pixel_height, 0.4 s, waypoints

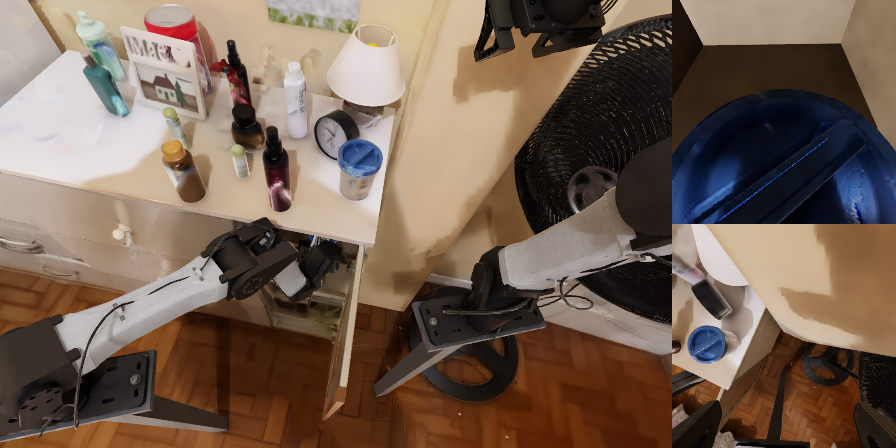R 261 241 459, -10 90 43, 97 0 22, 92. L 18 857 491, 16 51 85, 98 0 -19, 73. Camera 899, 6 83 55, 100 -7 0

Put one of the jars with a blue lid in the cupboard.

R511050659 L322244038499501502459
